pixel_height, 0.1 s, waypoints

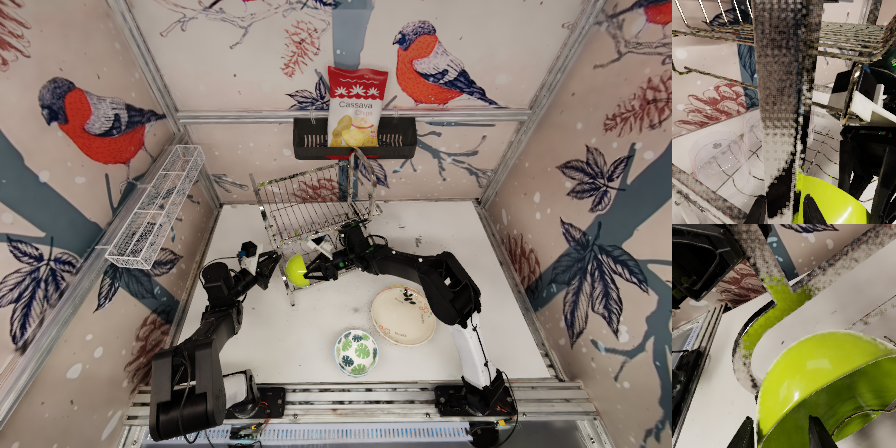R -92 771 443, -92 33 -18, 0 47 88, 30. L -185 696 455, 62 10 78, 78 -2 -62, 21. Camera 898, 0 77 64, 100 1 0

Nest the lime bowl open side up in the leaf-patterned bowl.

R304278118497495498470 L275255204503500501479
